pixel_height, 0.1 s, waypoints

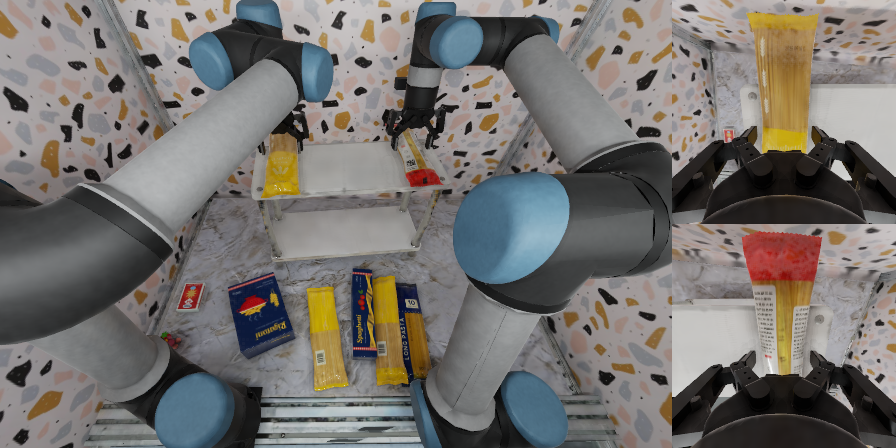R 211 421 630, 2 98 -18, 99 0 10, 85. L -134 414 594, 0 100 0, 100 0 10, 85. Camera 794, 1 77 64, 100 -2 0

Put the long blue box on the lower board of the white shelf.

R413140397500500500501 L280145401500500500499
